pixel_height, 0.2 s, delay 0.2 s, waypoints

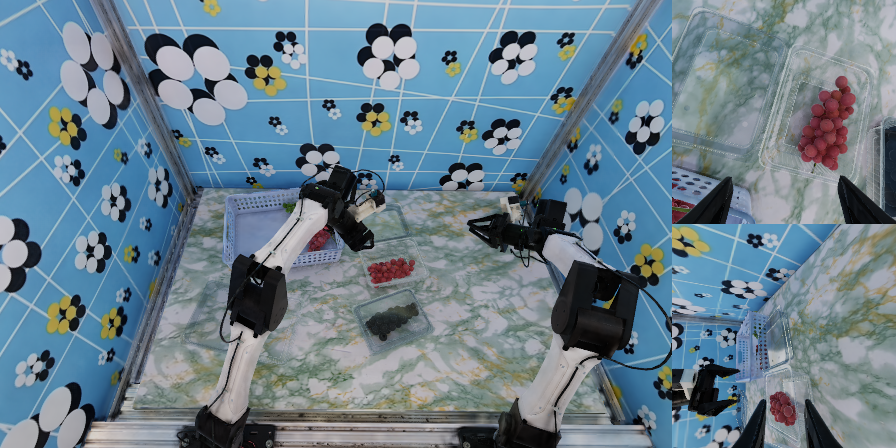R 382 761 590, -74 38 55, 45 89 -1, 29. L 76 762 558, 53 83 16, 47 -13 -87, 72. Camera 900, 0 79 62, 100 -1 0

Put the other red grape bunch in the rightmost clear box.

R473227139501500500501 L335223150501458512501
